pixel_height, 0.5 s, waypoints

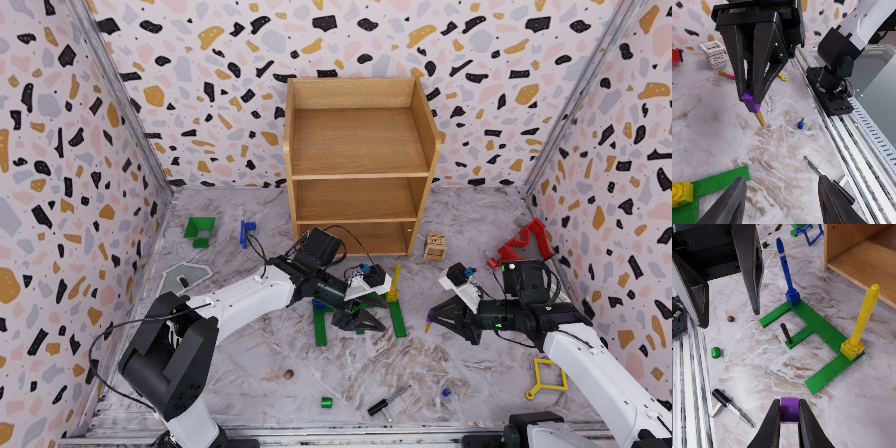R 218 717 360, -80 54 27, 45 23 86, 12. L 103 703 350, 88 41 -25, -22 -12 -97, 50. Camera 883, 1 77 64, 100 -2 0

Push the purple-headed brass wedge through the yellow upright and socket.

R437299148426552506488 L314325206483455508501
